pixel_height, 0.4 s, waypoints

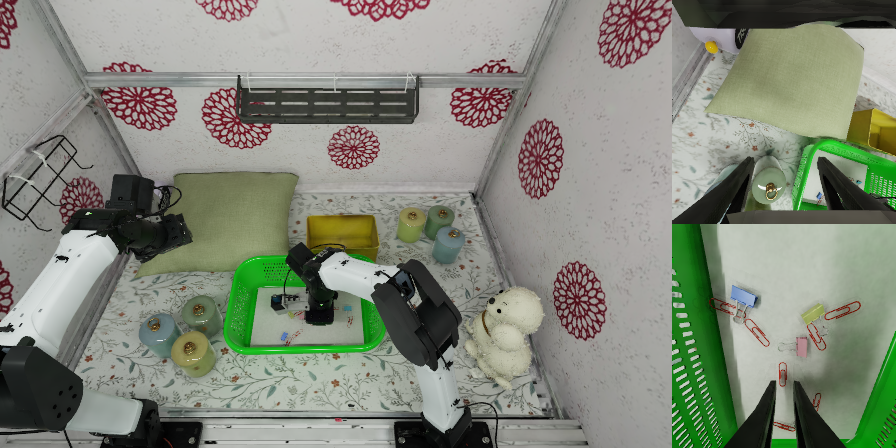R -46 824 411, -13 99 1, -3 -2 100, 19. L -370 627 505, 2 84 55, 91 -24 33, 70. Camera 861, 0 75 67, 100 -1 0

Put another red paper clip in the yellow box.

R320326005493499492501 L175241233500500500501
